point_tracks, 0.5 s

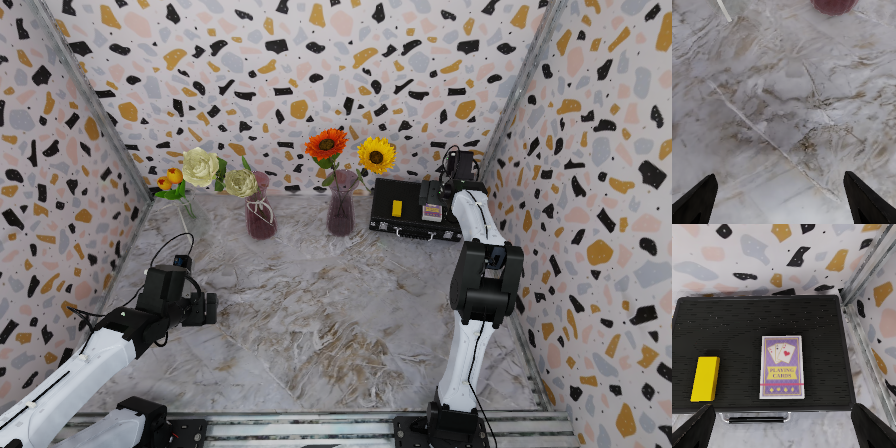R 307 -84 1000, 10 -6 99, 98 15 -9, 98. L -343 191 835, -3 1 100, 100 -1 3, 97. Camera 888, 2 -65 -76
0: (451.1, 194.2, 0.881)
1: (421.2, 192.3, 1.006)
2: (462.4, 197.9, 0.995)
10: (172.8, 315.2, 0.715)
11: (219.1, 302.3, 0.837)
12: (170.3, 302.9, 0.833)

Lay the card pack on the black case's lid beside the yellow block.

0: (451.7, 193.8, 0.870)
1: (421.3, 191.3, 0.994)
2: (463.1, 196.6, 0.984)
10: (172.7, 315.2, 0.715)
11: (219.4, 302.3, 0.837)
12: (170.0, 302.9, 0.833)
